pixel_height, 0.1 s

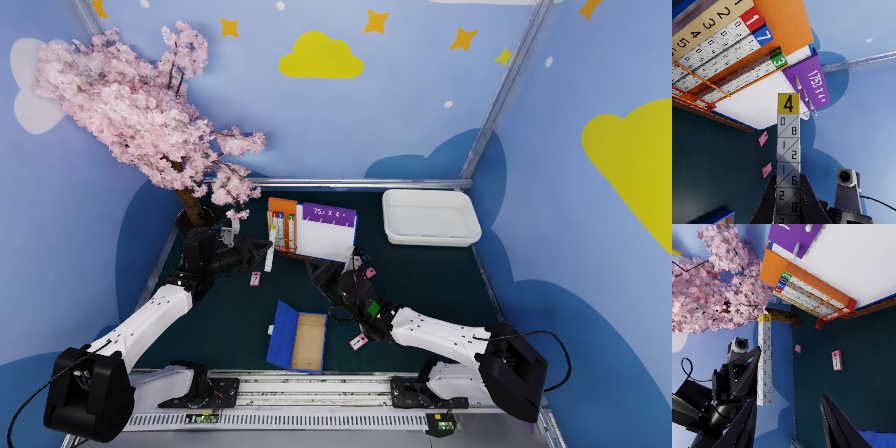R -55 672 396, -66 22 72, 30 95 -2, 45. L -189 672 465, 74 31 59, 40 -92 -2, 16. Camera 894, 1 78 63, 100 -1 0

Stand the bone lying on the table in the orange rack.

R297264260508501538501 L278236267501525469484
